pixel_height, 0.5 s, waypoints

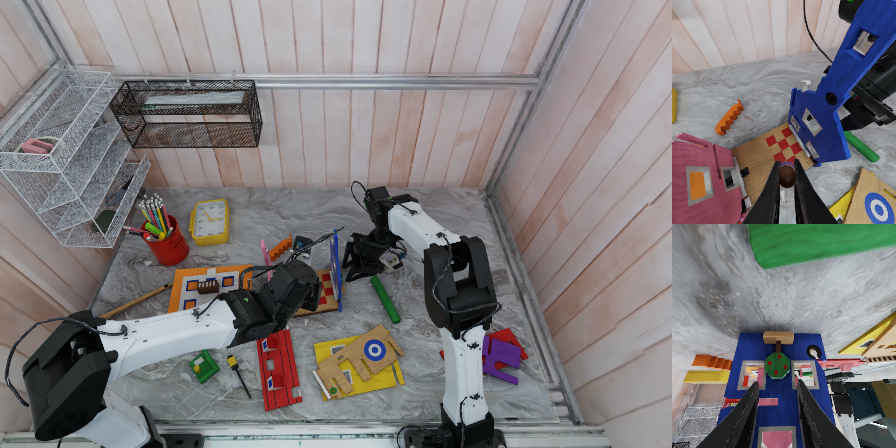R 32 791 499, -53 84 -12, 20 -1 -98, 37. L -61 717 440, 27 56 78, 95 -3 -31, 15. Camera 877, 0 77 64, 100 0 0

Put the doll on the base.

R349271086500500500499 L319276108502504498485
